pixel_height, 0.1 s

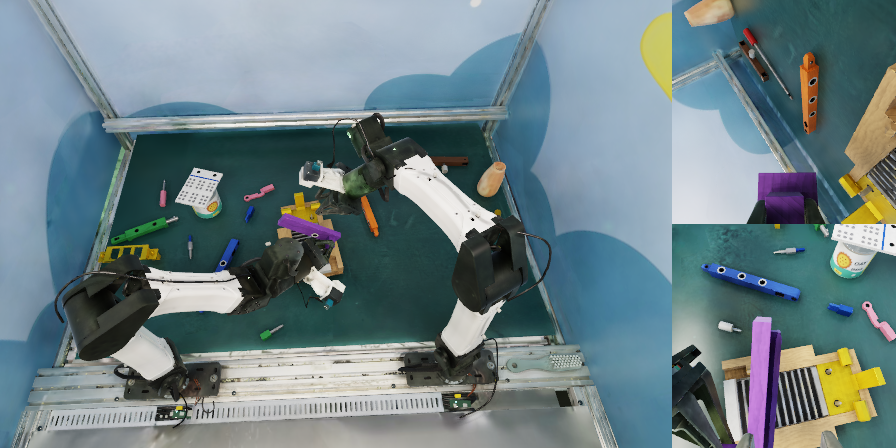R -32 715 507, -72 70 3, -3 -7 100, 33. L -18 810 451, 60 41 68, -53 84 -4, 18. Camera 946, 0 84 54, 100 0 0

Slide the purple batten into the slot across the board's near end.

R321210217492499499499 L324240147505494495484
